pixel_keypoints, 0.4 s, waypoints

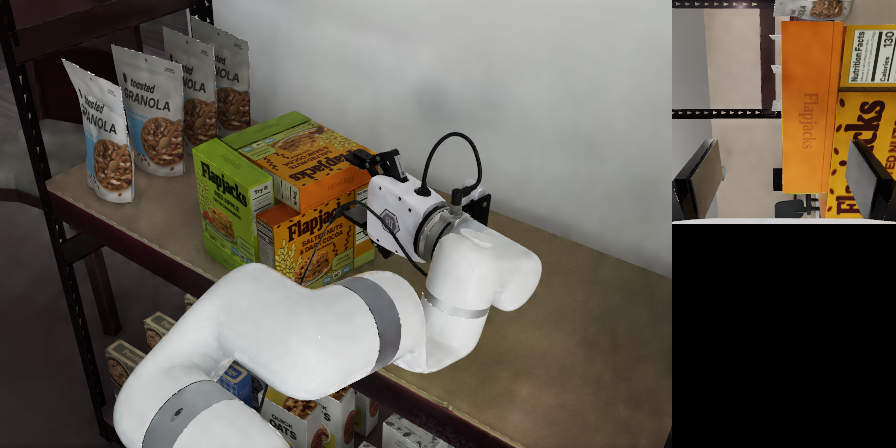R 22 -57 1066, -65 -43 63, 0 83 56, 85. Camera 744, 0 -83 -56

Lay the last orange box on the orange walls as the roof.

R574487476513380476512483480
